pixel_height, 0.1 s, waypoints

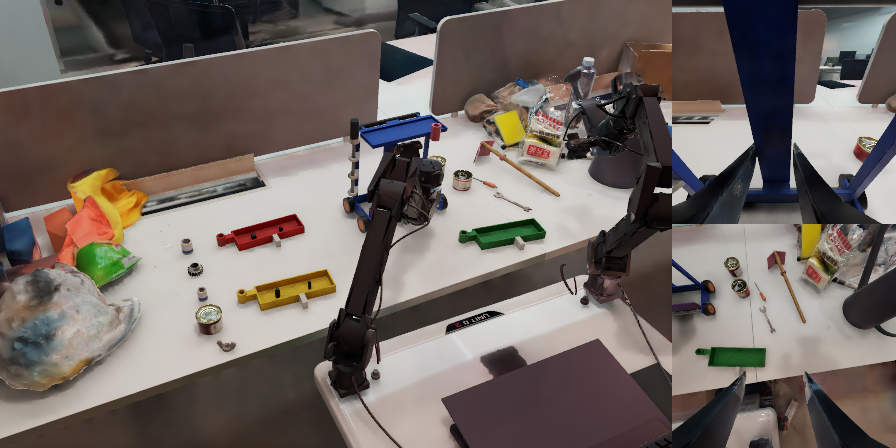R 563 704 1204, -17 82 54, 96 1 29, 61. L 139 812 1334, -42 5 91, 91 -1 42, 38. Camera 930, 0 60 80, 100 0 0

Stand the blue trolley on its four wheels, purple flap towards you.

R582155226500498500501 L390168112498500501513
